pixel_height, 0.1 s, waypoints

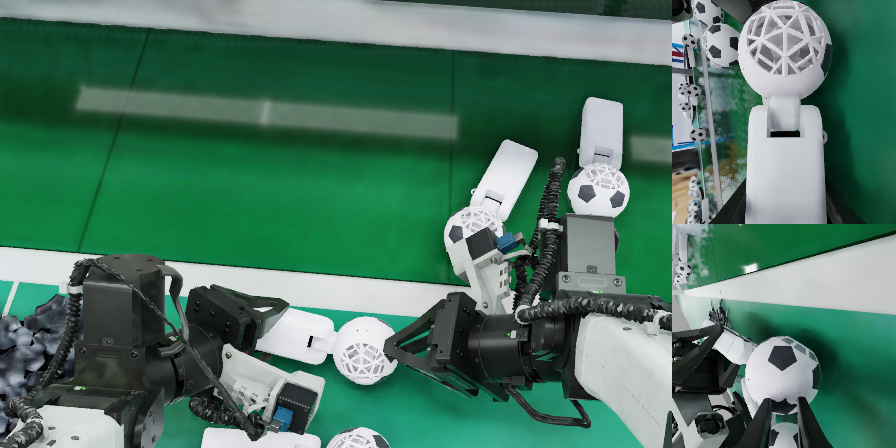R 62 651 258, -76 61 23, 62 78 -7, 19. L -62 663 285, 61 59 53, -24 78 -58, 44. Camera 709, 0 85 52, 100 0 0

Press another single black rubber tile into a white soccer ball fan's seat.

R414353063499501500516 L272328047500500501456
